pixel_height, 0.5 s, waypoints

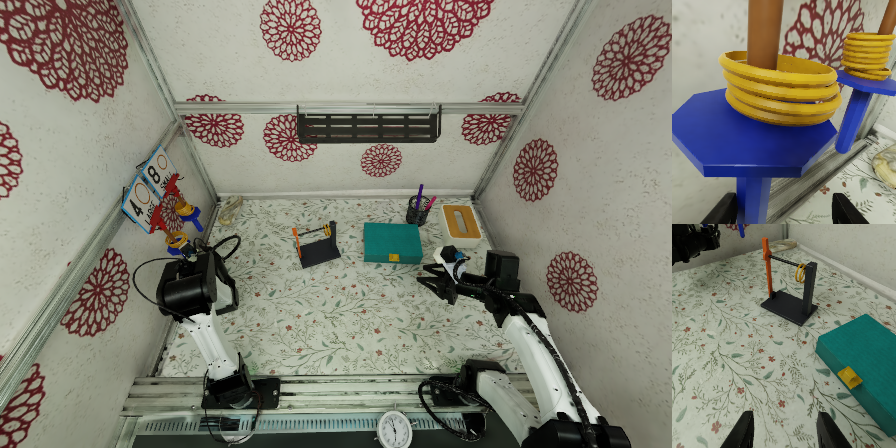R 241 663 374, -77 40 50, 55 2 83, 37. L -467 770 508, -75 9 66, 64 -15 75, 55. Camera 885, 0 77 64, 100 0 0

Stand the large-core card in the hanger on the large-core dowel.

R425274222500500500501 L203262120501500500501
